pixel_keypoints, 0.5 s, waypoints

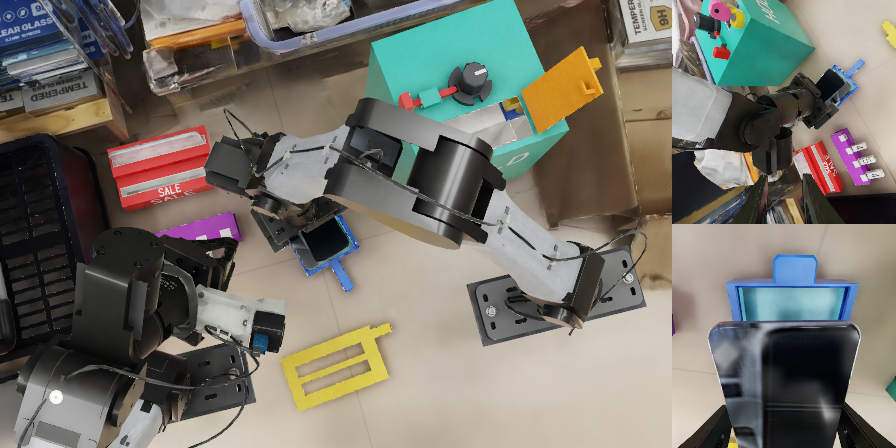R -43 -7 1103, 8 21 97, 85 -52 4, 73. L -117 34 819, 44 -39 81, -21 83 51, 26. Camera 1157, 0 -17 -99

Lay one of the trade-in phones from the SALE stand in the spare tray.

R463467519462504520492477515 L320628500388571499393523501
